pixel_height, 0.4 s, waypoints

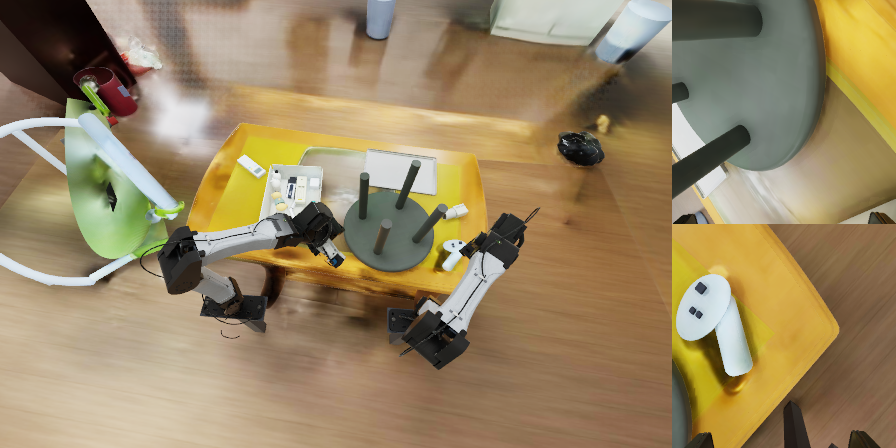R 443 797 317, 36 91 22, 55 -1 -84, 64. L 7 849 419, 53 78 31, -68 62 -40, 79. Camera 1433, 2 88 48, 100 -2 0

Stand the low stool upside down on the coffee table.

done
